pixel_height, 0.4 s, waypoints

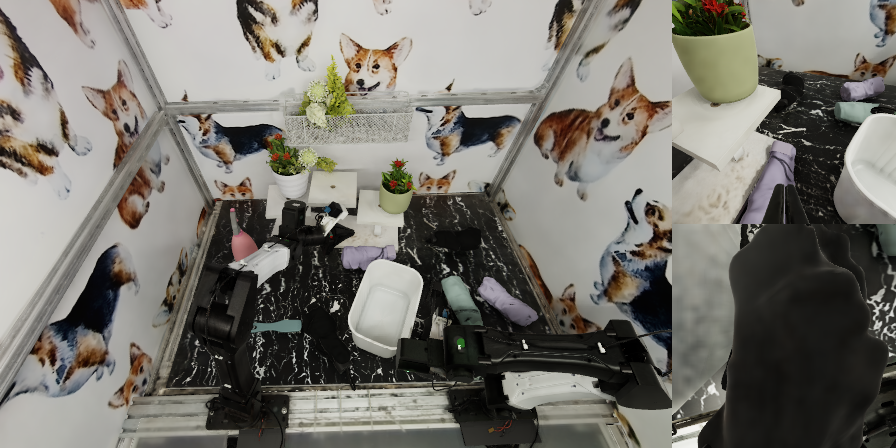R 214 777 220, 5 95 32, 96 5 -27, 49. L 26 684 540, 91 27 30, 32 -1 -95, 0. Camera 885, -2 76 64, 100 2 0

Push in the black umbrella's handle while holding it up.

R457319199498491493493 L351234203499503499500
